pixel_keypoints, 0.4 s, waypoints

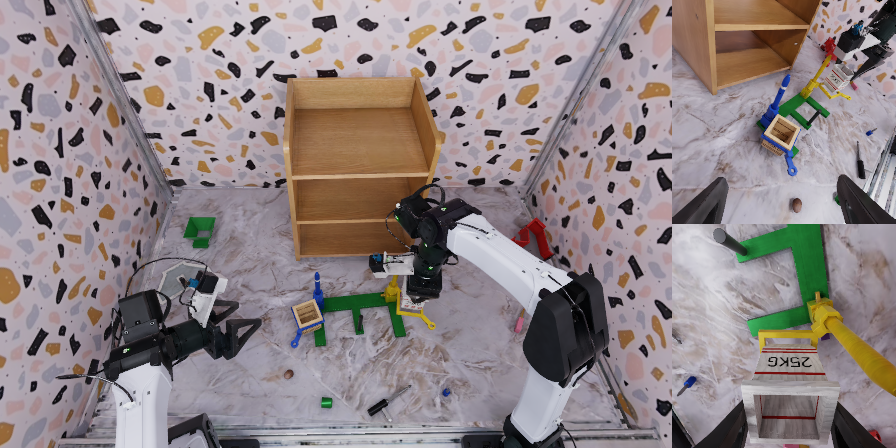R 180 141 850, -5 62 78, 14 -77 62, 55. L -181 178 746, 71 -19 68, 70 27 -66, 76. Camera 883, 2 -64 -77

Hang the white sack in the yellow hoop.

R589557523576617527576580517 L348671500423652497395619503
